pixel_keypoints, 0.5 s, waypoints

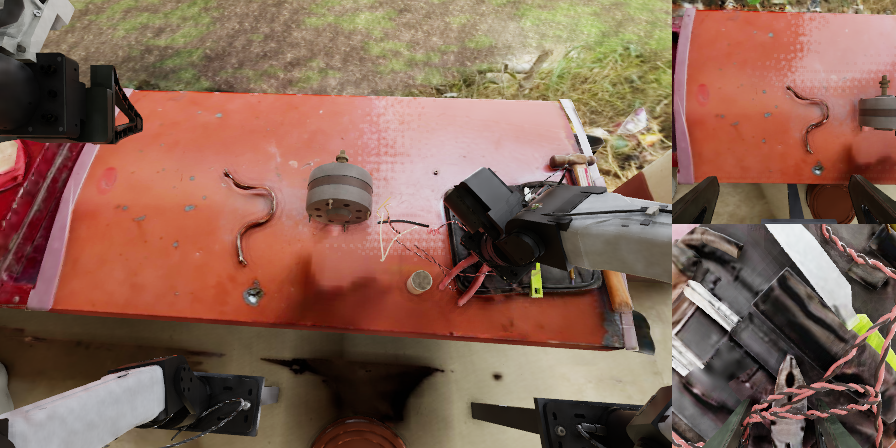R 272 42 591, 28 10 96, 70 66 -27, 46. L -260 -109 360, 6 -5 100, 100 2 -6, 92. Camera 575, -4 -44 -90

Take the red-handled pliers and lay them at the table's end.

R668531500649529489659542510 L137284507303345505220347504
